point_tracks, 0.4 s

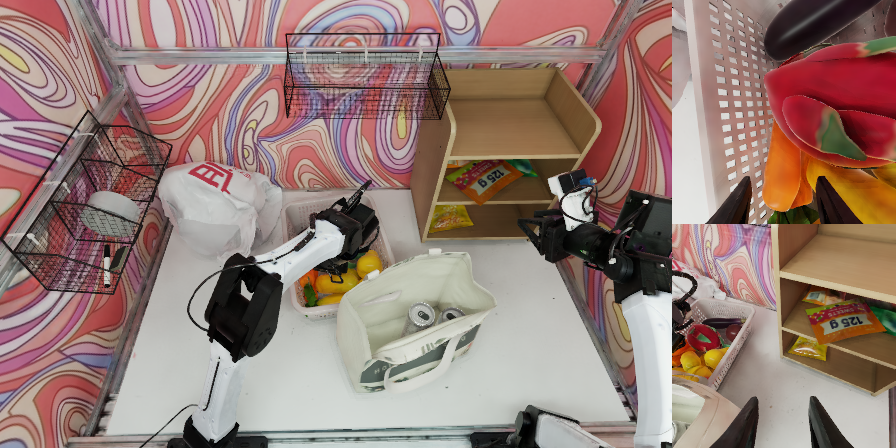R 365 -7 701, -39 -34 86, 90 -33 28, 34. L -51 95 926, -38 26 89, 92 21 33, 45. Camera 872, -1 -65 -76
0: (594.4, 245.2, 0.599)
1: (520.6, 224.7, 0.694)
2: (542.4, 215.4, 0.709)
10: (333.7, 253.4, 0.820)
11: (327.6, 265.0, 0.937)
12: (302.9, 260.4, 0.915)

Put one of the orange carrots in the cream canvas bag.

0: (594.4, 245.2, 0.599)
1: (520.4, 224.7, 0.694)
2: (542.4, 215.3, 0.709)
10: (329.8, 263.6, 0.830)
11: (323.9, 274.5, 0.947)
12: (299.8, 268.5, 0.927)
